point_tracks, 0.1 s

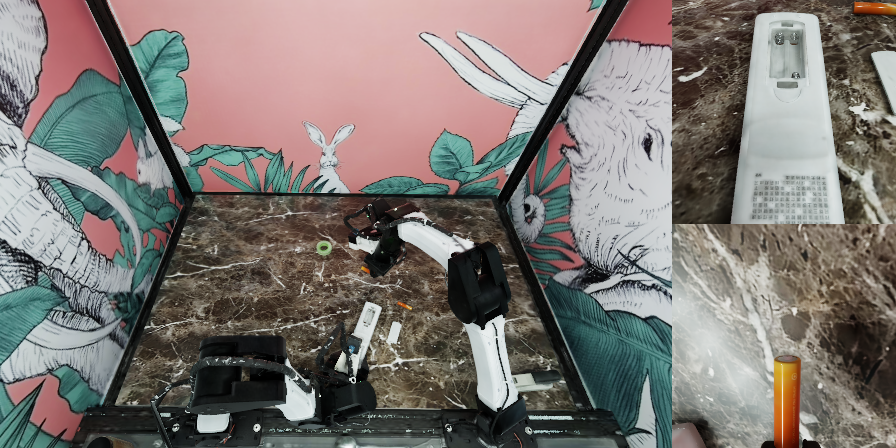R 113 141 971, -20 65 73, 63 -49 61, 9. L 47 338 857, 34 -29 89, 92 29 -26, 48. Camera 889, 1 -64 -77
0: (387.9, 247.9, 0.883)
1: (372.2, 275.7, 0.962)
2: (377.7, 269.9, 0.980)
10: (338.6, 390.8, 0.749)
11: (366.9, 361.6, 0.848)
12: (341.9, 351.0, 0.865)

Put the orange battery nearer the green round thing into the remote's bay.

0: (386.6, 251.7, 0.851)
1: (370.2, 277.1, 0.937)
2: (376.6, 273.5, 0.948)
10: (338.7, 390.8, 0.749)
11: (364.2, 360.5, 0.850)
12: (344.6, 352.2, 0.863)
